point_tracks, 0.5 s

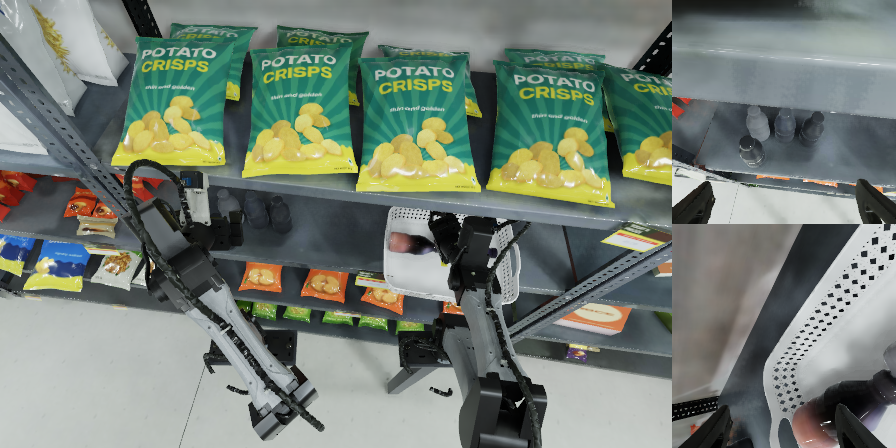R 259 5 912, -11 -47 88, 42 78 46, 70. L -238 -20 712, 2 -45 89, 100 1 -2, 93. Camera 928, 0 -50 -86
0: (457.5, 251.3, 0.807)
1: (433.2, 211.7, 0.891)
2: (443.4, 239.5, 0.933)
10: (191.9, 244.1, 0.605)
11: (243.6, 214.1, 0.710)
12: (186.7, 213.8, 0.713)

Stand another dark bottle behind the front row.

0: (477.8, 263.9, 0.801)
1: (456.5, 229.2, 0.904)
2: (456.2, 262.9, 0.929)
10: (191.9, 244.1, 0.604)
11: (243.6, 214.0, 0.710)
12: (186.7, 213.7, 0.713)
